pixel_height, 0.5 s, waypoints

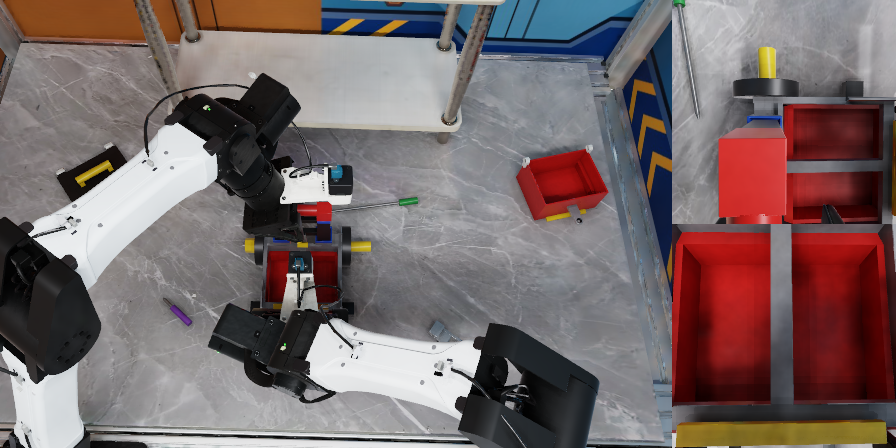R -29 840 246, 3 85 52, 100 -3 0, 87. L -39 758 367, 41 91 -6, -1 -6 -100, 43. Camera 890, 2 90 43, 100 -2 0

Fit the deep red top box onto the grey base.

R307331090495499501501 L285195200508500493501
